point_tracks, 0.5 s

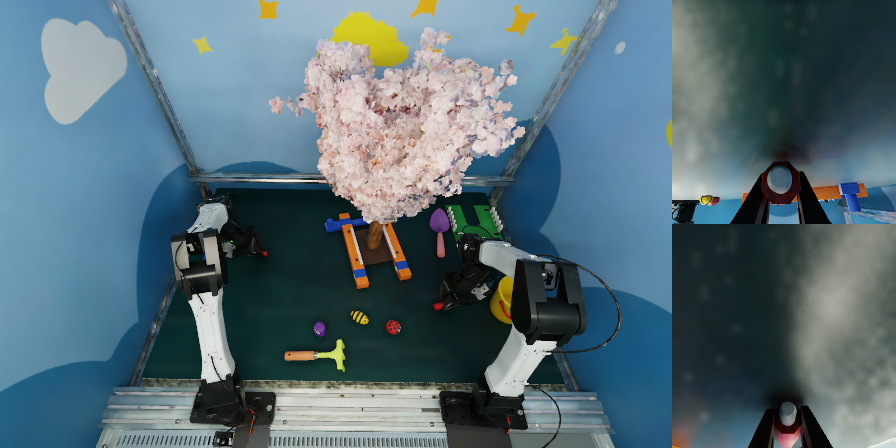R 330 240 913, -27 72 63, 22 69 -69, 17. L -253 97 1021, 50 53 69, 1 -80 61, 17. Camera 870, 1 -64 -77
0: (466.9, 279.4, 0.837)
1: (442.4, 298.3, 0.926)
2: (448.2, 309.0, 0.900)
10: (235.3, 234.8, 0.939)
11: (262.0, 248.1, 1.032)
12: (260.1, 257.5, 1.010)

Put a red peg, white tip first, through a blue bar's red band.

0: (464.6, 276.2, 0.840)
1: (440.5, 294.8, 0.929)
2: (443.5, 300.7, 0.917)
10: (235.4, 236.5, 0.937)
11: (262.0, 252.7, 1.022)
12: (261.0, 257.7, 1.009)
